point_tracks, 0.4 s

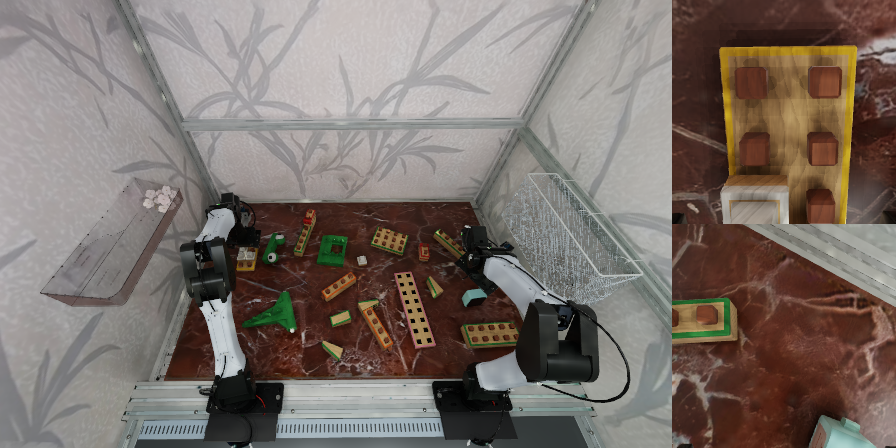R 461 162 872, 50 31 81, 51 65 -56, 84. L -338 81 1028, -1 47 88, 100 -1 2, 85. Camera 886, -1 -64 -77
0: (477.7, 268.0, 0.775)
1: (467.9, 262.9, 0.901)
2: (494.3, 287.6, 0.843)
10: (236.2, 231.2, 0.922)
11: (260.1, 245.4, 1.028)
12: (232.1, 245.6, 1.027)

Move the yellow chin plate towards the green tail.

0: (477.7, 268.0, 0.775)
1: (467.9, 262.9, 0.901)
2: (494.1, 287.5, 0.843)
10: (238.8, 237.0, 0.945)
11: (262.2, 251.4, 1.050)
12: (234.5, 251.7, 1.049)
